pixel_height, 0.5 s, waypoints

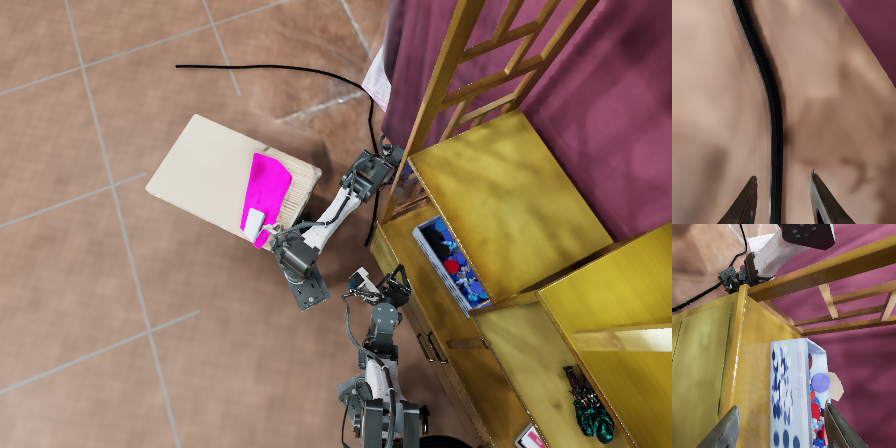R 153 1051 185, 29 34 89, 41 -89 21, 57. L 184 1464 644, 6 93 36, 99 -1 -14, 36. Camera 1526, 0 96 29, 100 0 0

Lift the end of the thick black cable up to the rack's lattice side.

R394273475500500500499 L381179011496500501499
